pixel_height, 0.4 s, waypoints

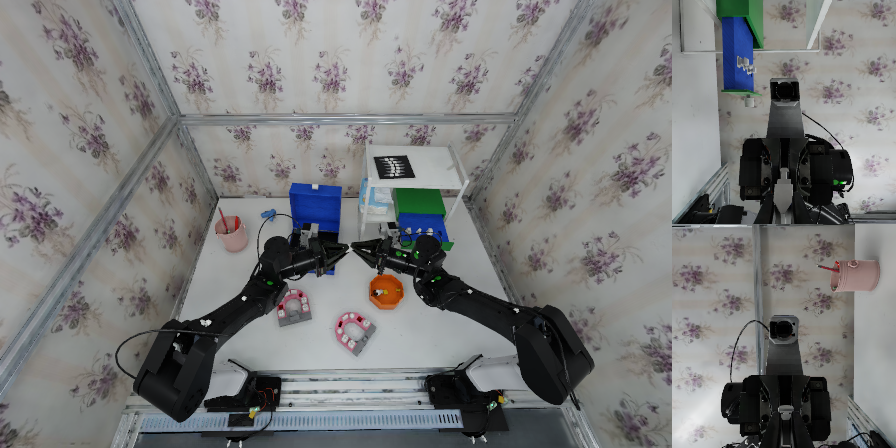R 63 609 420, -93 1 36, 0 100 -2, 7. L 30 610 412, 93 1 36, 1 -100 0, 10. Camera 882, 1 77 63, 100 -1 0

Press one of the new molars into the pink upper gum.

R357247272499500500523 L344250270499500501496
